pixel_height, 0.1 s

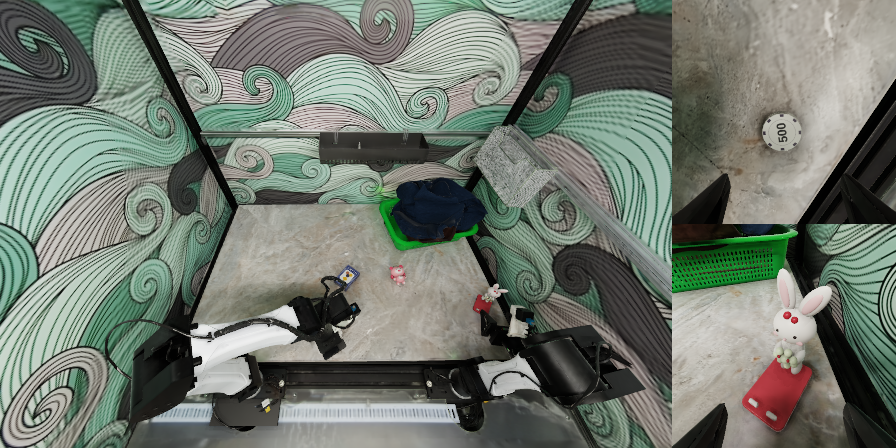R 536 749 239, 9 33 94, 99 1 -10, 81. L -17 732 178, 21 97 11, 48 0 -88, 79. Camera 799, 0 76 65, 100 0 0

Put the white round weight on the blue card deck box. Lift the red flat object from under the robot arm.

R495309045500500499499 L331334061499500500499
